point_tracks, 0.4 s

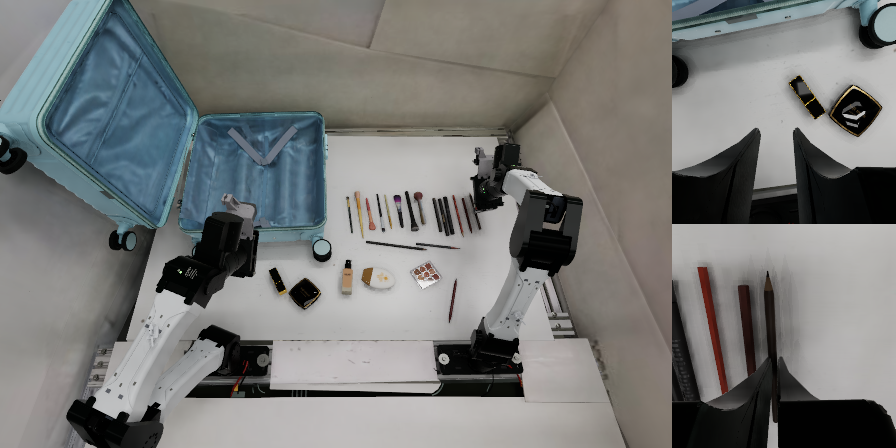R 425 -48 1110, -3 10 99, 100 -5 3, 6. L -207 80 855, 11 -19 97, 98 15 -8, 28. Camera 965, 0 -51 -86
0: (494.4, 201.6, 0.990)
1: (472.1, 208.2, 1.109)
2: (480.4, 207.8, 1.110)
10: (226.6, 275.5, 0.738)
11: (257.1, 260.1, 0.853)
12: (237.4, 256.8, 0.856)

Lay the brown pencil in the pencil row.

0: (494.3, 204.7, 0.999)
1: (473.5, 211.1, 1.118)
2: (480.0, 210.8, 1.118)
10: (226.6, 275.5, 0.738)
11: (257.2, 260.2, 0.853)
12: (237.3, 256.9, 0.857)
